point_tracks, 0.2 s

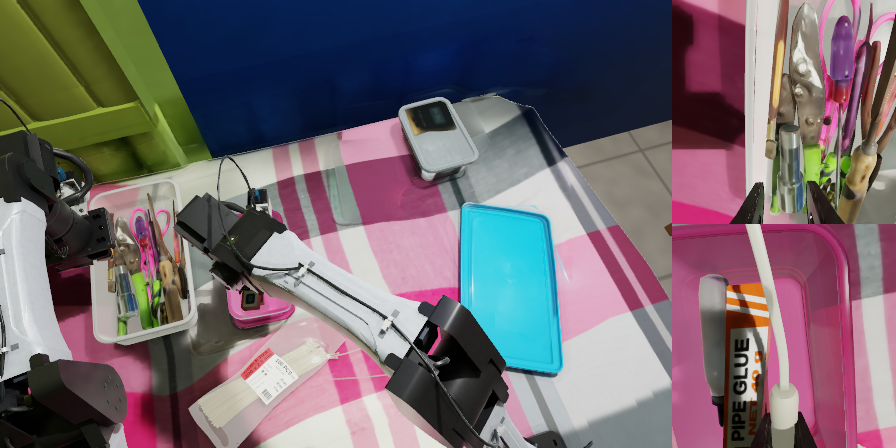R -114 73 711, -4 15 99, 100 -8 5, 14. L -381 51 691, -7 38 92, 93 -30 19, 28. Camera 757, 0 -41 -91
0: (256.6, 263.7, 0.593)
1: (256.7, 268.9, 0.710)
2: (277.3, 267.2, 0.712)
10: (59.8, 228.0, 0.580)
11: (114.4, 251.3, 0.696)
12: (83.3, 260.8, 0.686)

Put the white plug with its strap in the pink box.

0: (260.9, 269.0, 0.610)
1: (265.8, 274.4, 0.728)
2: (277.7, 273.4, 0.728)
10: (59.9, 228.0, 0.581)
11: (114.8, 251.3, 0.696)
12: (83.1, 260.9, 0.686)
